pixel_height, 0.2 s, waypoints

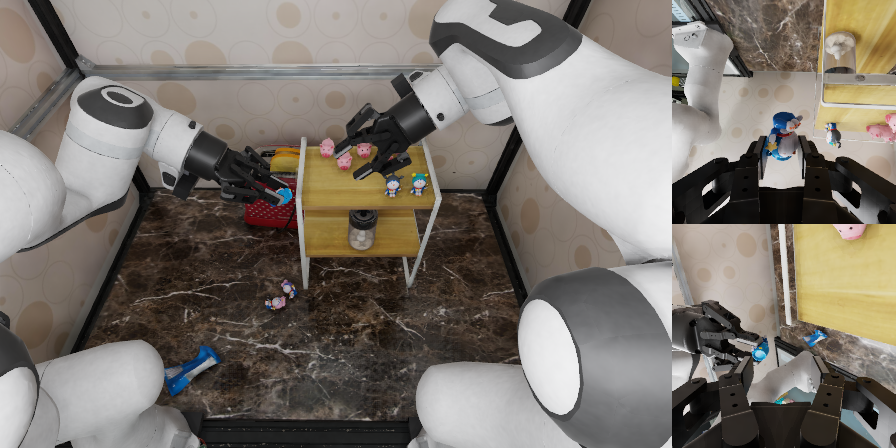R 29 445 520, -79 60 -16, 61 79 -8, 52. L -110 479 479, 86 48 -16, 12 9 99, 27. Camera 892, 0 77 64, 100 0 0

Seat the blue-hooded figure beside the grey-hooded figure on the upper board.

R352161451500501500501 L303175432494480482473
